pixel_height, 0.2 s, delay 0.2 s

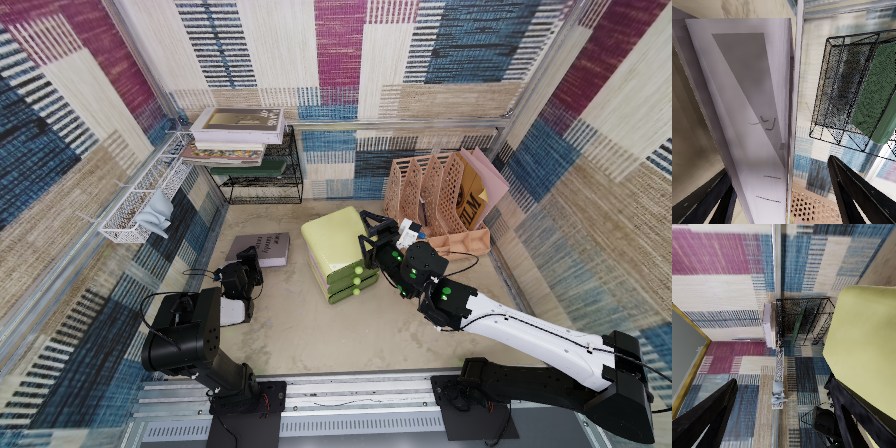R 63 457 359, -50 2 86, 2 100 -2, 93. L -302 731 437, -6 35 93, -3 -94 35, 85. Camera 805, -1 78 63, 100 1 0

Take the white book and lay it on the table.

R364228348500500500501 L256269052461500498502
